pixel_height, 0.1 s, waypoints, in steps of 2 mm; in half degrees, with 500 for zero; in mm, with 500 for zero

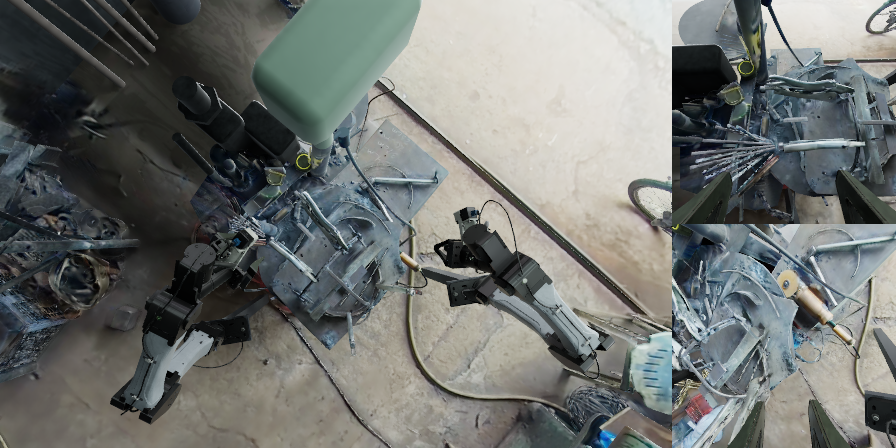R 273 1037 -9, -46 87 18, 88 47 2, 34. L -210 934 -10, 48 75 45, 72 -4 -69, 78. Camera 2073, -1 100 5, 100 1 0

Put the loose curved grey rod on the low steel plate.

R425264511479517518497 L279250571507530497499
